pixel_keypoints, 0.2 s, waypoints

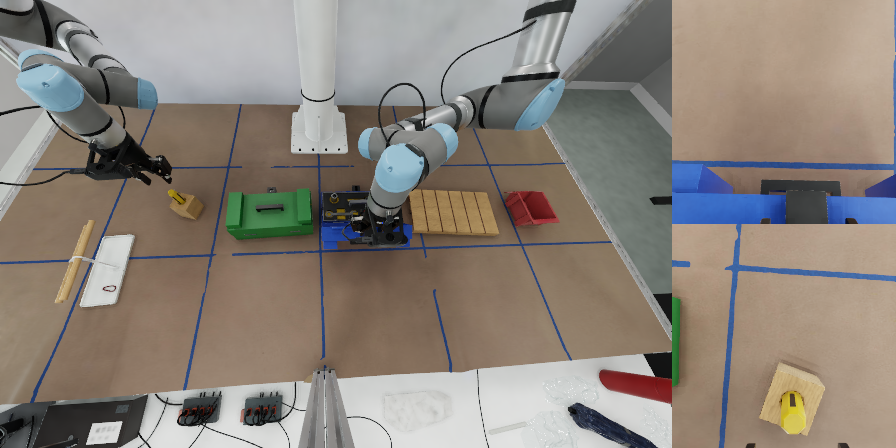R -554 -135 697, -5 41 91, -99 9 -9, 59. L 103 24 664, -4 41 91, -100 3 -6, 52. Camera 807, 5 -42 -91

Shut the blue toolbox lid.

R293396499335434499312437500 L540497547521522539544521539
